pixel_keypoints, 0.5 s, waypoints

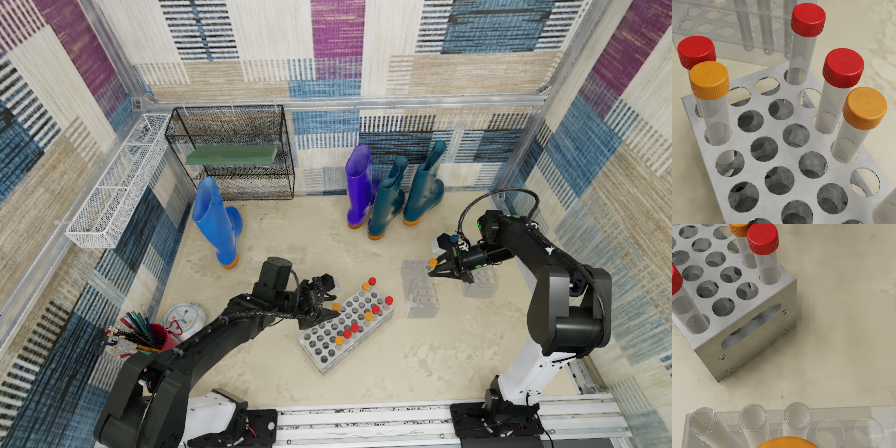R 254 123 842, -81 37 46, 3 -76 65, 15. L -6 204 799, 85 17 50, 22 74 -63, 42. Camera 887, -1 -63 -78

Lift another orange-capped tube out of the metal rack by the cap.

R639550510594577515593564508 L457618510503639510496602514
